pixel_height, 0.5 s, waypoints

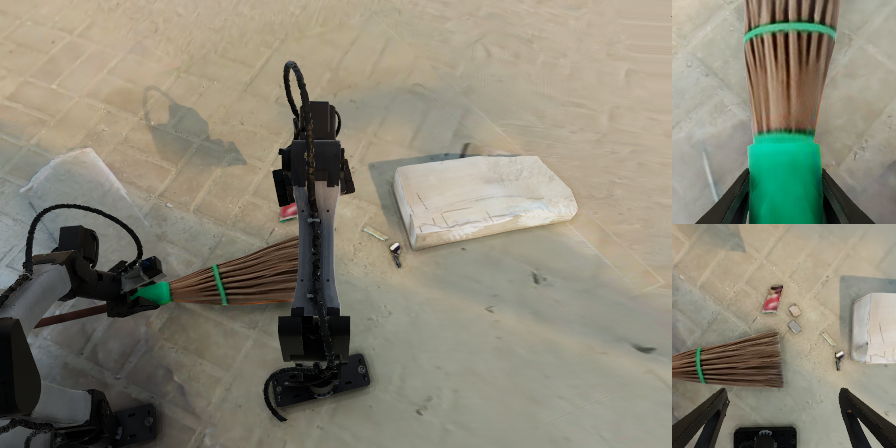R -40 752 544, -9 89 45, 97 -2 23, 93. L -389 979 423, 55 81 19, 31 1 -95, 52. Camera 1061, 1 85 52, 100 -1 0

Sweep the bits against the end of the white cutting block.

R312188308 L117278086509514500494
